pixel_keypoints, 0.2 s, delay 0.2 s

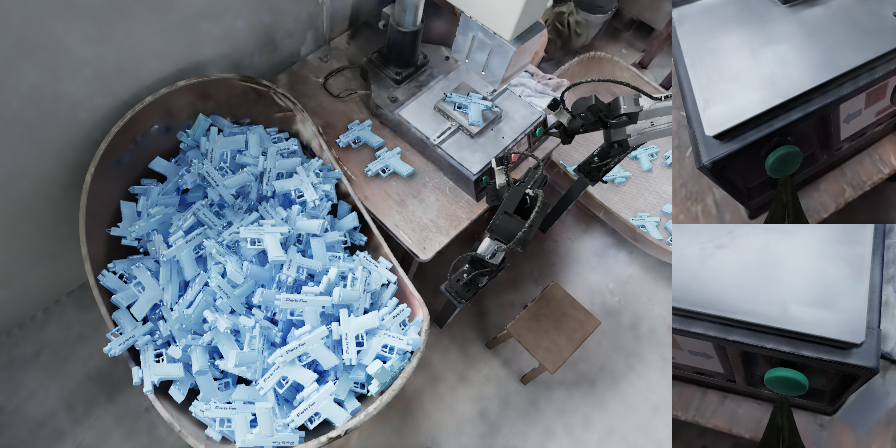R 709 -308 1573, -53 2 85, 57 -74 37, 0. L 487 -125 1484, -21 -38 90, 97 -22 14, 0. Camera 1319, 0 -46 -89

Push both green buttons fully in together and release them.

R741352504705365504708359504 L670457507653438506648440507
